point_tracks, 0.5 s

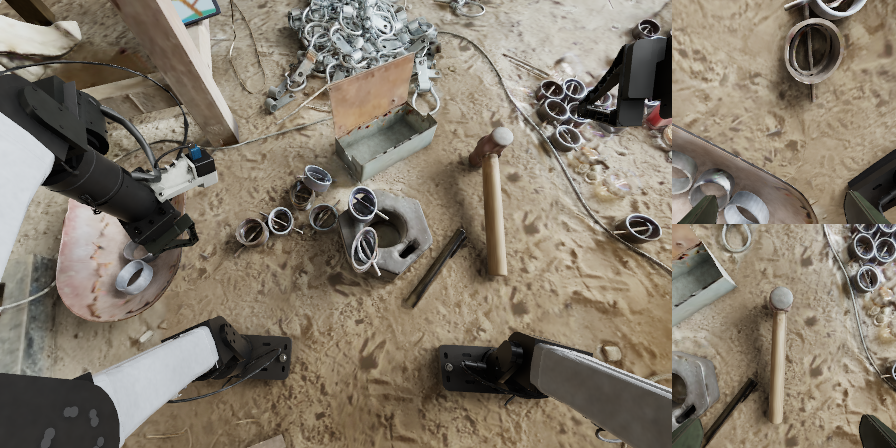R 319 -126 292, 5 -11 99, 100 0 -5, 92. L -260 1 452, 10 34 94, 69 65 -31, 76. Camera 542, -4 -38 -92
0: (829.9, 46.4, 0.173)
1: (579.7, 107.4, 0.295)
2: (690.8, 105.1, 0.289)
10: (117.3, 192.3, 0.339)
11: (194.2, 244.2, 0.437)
12: (164.1, 206.3, 0.467)

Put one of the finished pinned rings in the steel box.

0: (830.2, 46.1, 0.173)
1: (579.6, 107.2, 0.295)
2: (690.9, 104.8, 0.289)
10: (162.9, 176.5, 0.336)
11: (224.1, 237.3, 0.432)
12: (208.1, 187.2, 0.466)
